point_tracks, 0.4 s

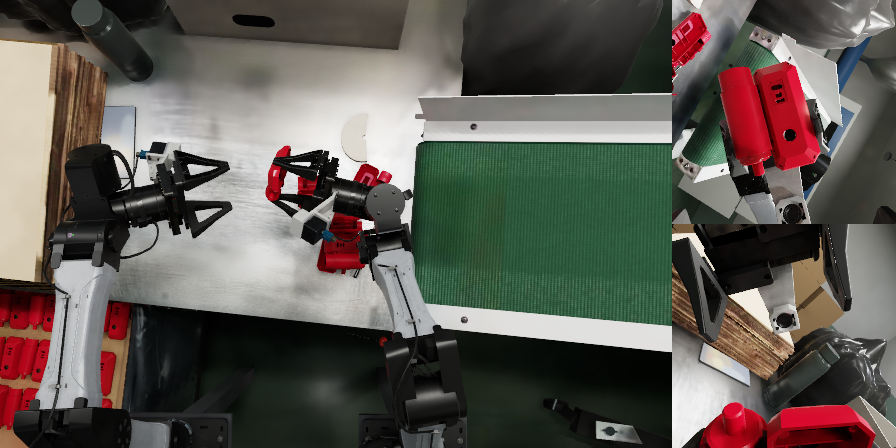R -94 -70 859, -97 -23 -1, 19 -75 -64, 71. L -178 -56 827, 92 -24 31, 12 -59 -80, 95. Camera 1083, -1 -12 -99
0: (350.0, 198.0, 0.861)
1: (275.1, 202.4, 0.888)
2: (281.7, 157.7, 0.830)
10: (143.1, 205.6, 0.789)
11: (220.4, 163.4, 0.781)
12: (224.1, 210.4, 0.873)

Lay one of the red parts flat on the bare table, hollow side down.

0: (357.2, 205.8, 0.836)
1: (279.7, 208.3, 0.856)
2: (285.0, 173.6, 0.796)
10: (149.2, 201.8, 0.800)
11: (225.3, 162.2, 0.784)
12: (231.4, 211.2, 0.874)
